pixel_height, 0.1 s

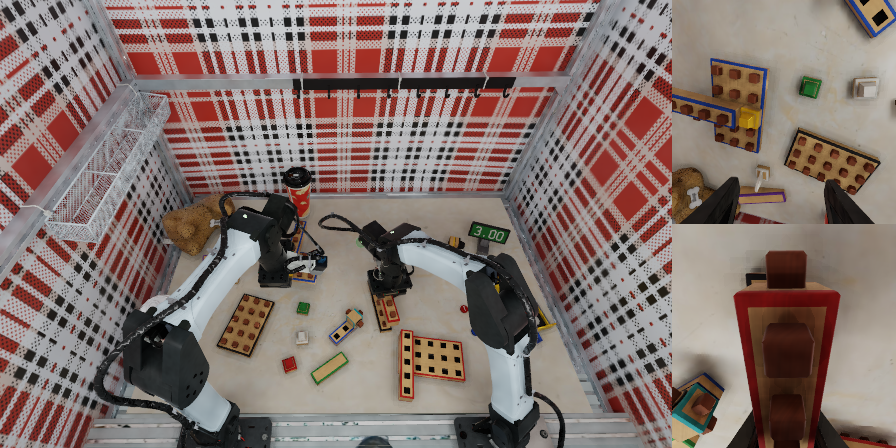R 129 834 443, -1 100 -1, 99 1 17, 31. L -130 709 435, 8 97 22, -2 22 -97, 59. Camera 899, 0 77 64, 100 1 0

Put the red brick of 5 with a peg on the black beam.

R383297055500502500486 L284274190500500500501
